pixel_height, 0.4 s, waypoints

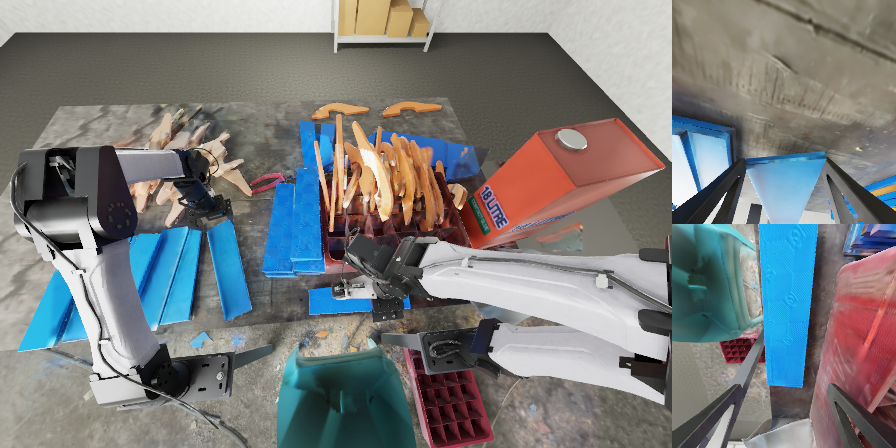R 125 565 85, 0 100 0, -10 0 99, 91. L -353 655 307, 2 99 -16, 92 4 39, 80. Camera 690, 4 90 43, 100 -4 0

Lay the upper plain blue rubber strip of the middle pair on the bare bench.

R377292125499499499501 L223223022507500498475
